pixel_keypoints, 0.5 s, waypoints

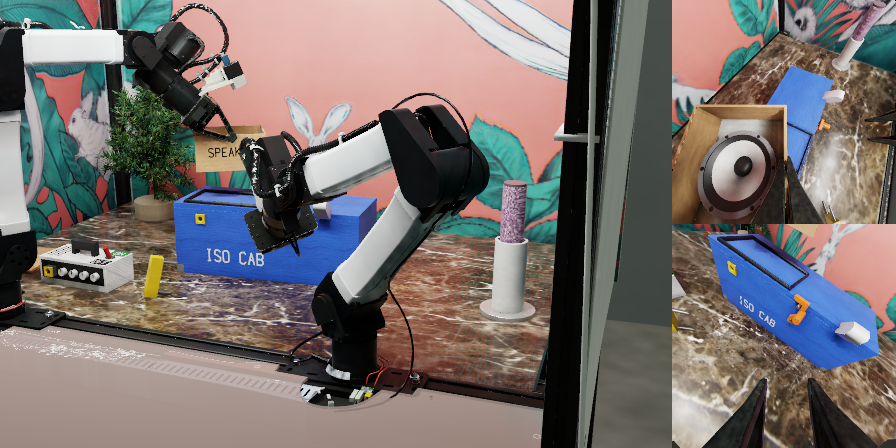R -93 17 1345, -7 25 97, 91 -38 16, 41. L -196 -162 1504, 73 61 30, 17 27 -95, 4. Camera 518, 0 -96 -27

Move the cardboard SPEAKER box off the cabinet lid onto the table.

R417503553424507557453493541 L267306521317366540315364535
